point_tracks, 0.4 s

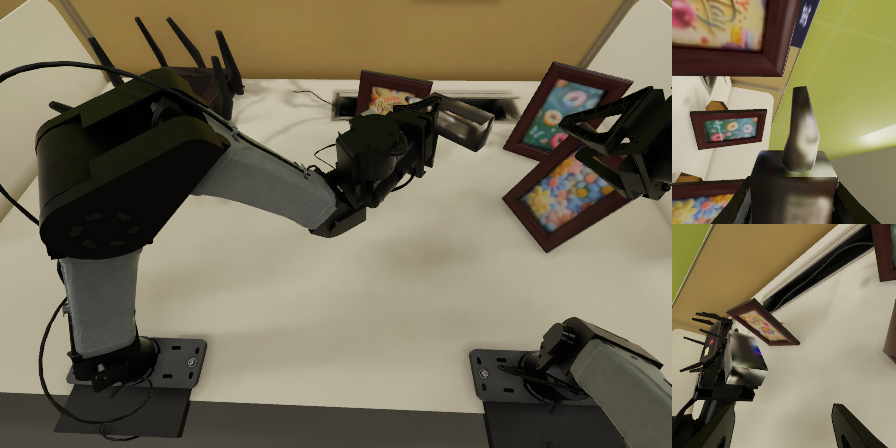R 311 -107 368, -37 -40 84, 74 42 53, 69. L 159 -176 474, 64 -70 33, -23 -58 -78, 51. Camera 509, -1 -53 -85
0: (719.3, 160.6, 0.268)
1: (569.0, 118.5, 0.345)
2: (589.5, 158.6, 0.392)
10: (391.4, 162.1, 0.434)
11: (434.0, 96.3, 0.446)
12: (432.6, 134.2, 0.502)

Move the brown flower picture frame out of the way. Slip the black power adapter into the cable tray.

0: (673.7, 173.3, 0.286)
1: (547.8, 117.1, 0.350)
2: (551.5, 167.9, 0.407)
10: (406.6, 173.6, 0.448)
11: (447.6, 116.7, 0.468)
12: (449.9, 131.9, 0.489)
